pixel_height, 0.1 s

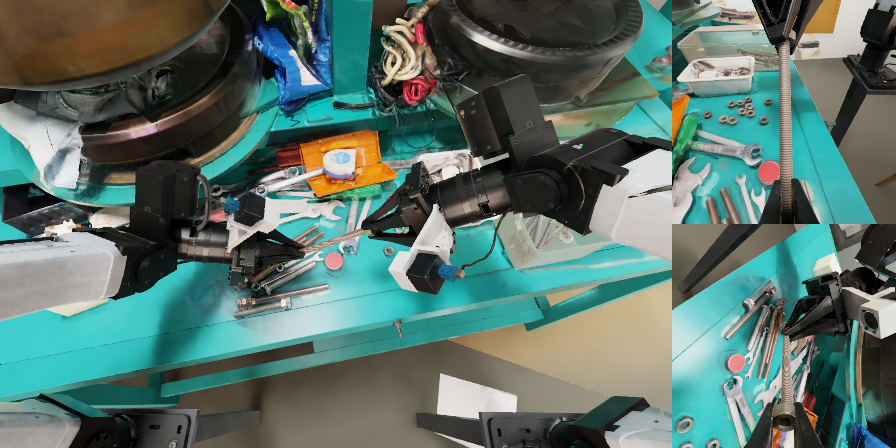R 48 387 202, -81 58 0, -54 -75 39, 16. L -61 451 197, 95 32 3, 3 -2 -100, 9. Camera 551, 0 88 47, 100 0 0

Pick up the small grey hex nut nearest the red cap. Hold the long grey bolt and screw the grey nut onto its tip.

R371228162501499500484 L296251100500500500491
